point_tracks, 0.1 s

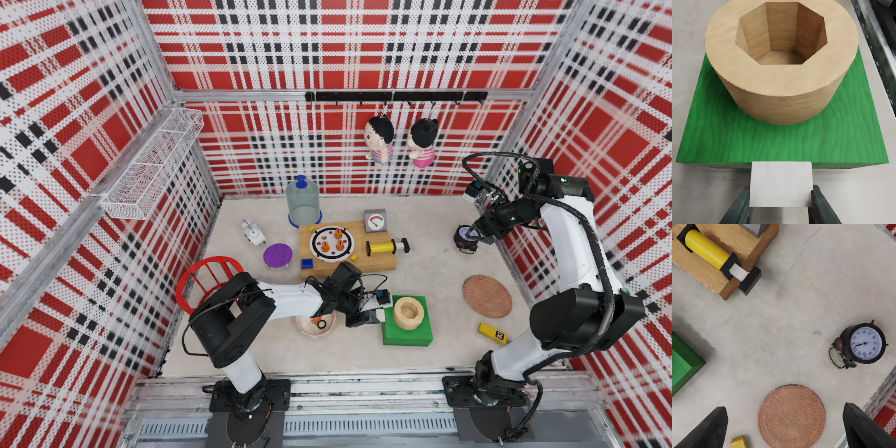R 391 8 754, -28 29 92, 73 -56 39, 75. L 116 268 802, 76 45 48, -3 75 -65, 36. Camera 837, 1 -66 -75
0: (516.0, 212.9, 0.644)
1: (468.4, 236.9, 0.735)
2: (486.6, 217.6, 0.773)
10: (345.4, 302.4, 0.744)
11: (376.2, 324.7, 0.783)
12: (375.0, 306.1, 0.820)

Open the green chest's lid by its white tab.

0: (516.0, 212.9, 0.644)
1: (468.4, 236.9, 0.735)
2: (486.7, 217.5, 0.773)
10: (345.4, 302.1, 0.743)
11: (376.3, 324.0, 0.782)
12: (375.1, 306.0, 0.818)
